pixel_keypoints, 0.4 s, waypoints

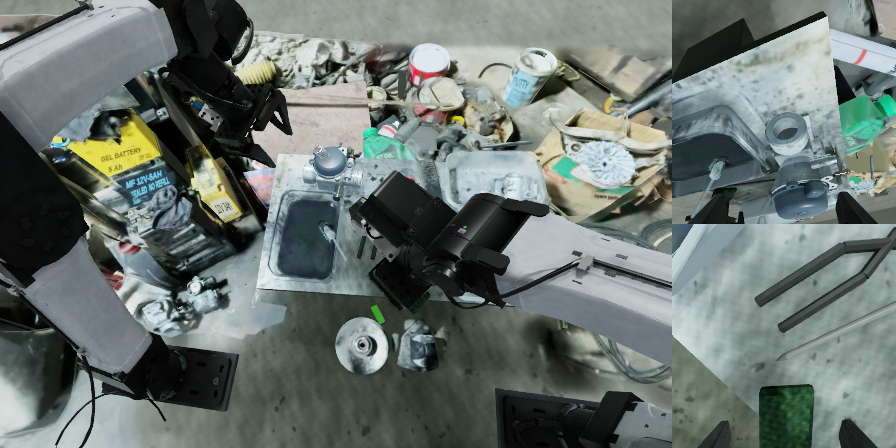R 99 73 512, -9 24 97, 73 -64 23, 63. L -100 -133 552, 46 41 79, 41 -89 22, 65. Camera 562, -7 -39 -92

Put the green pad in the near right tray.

R592566511548601512582551507 L380297460446346469419411470
